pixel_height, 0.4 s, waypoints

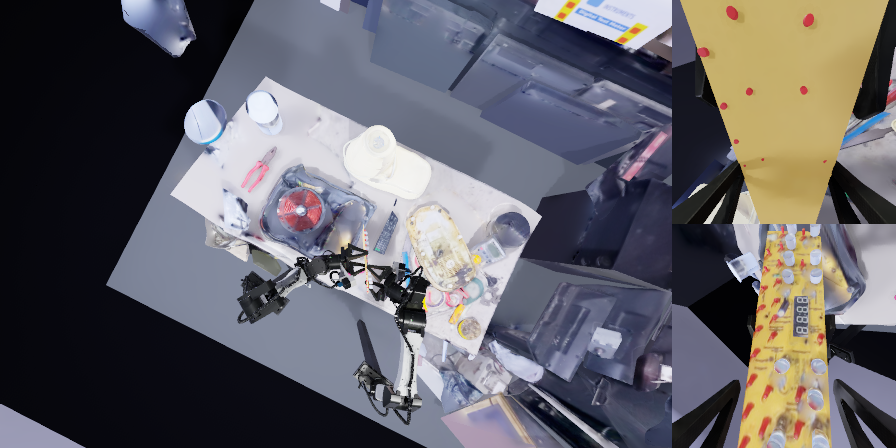R 118 1151 -134, -78 40 48, 1 77 -64, 94. L 110 1198 -84, 100 -8 6, 10 73 -67, 79. Camera 1416, 0 100 4, 100 0 0

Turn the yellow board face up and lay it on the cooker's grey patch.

R366275263499498499500 L366260217500500500459
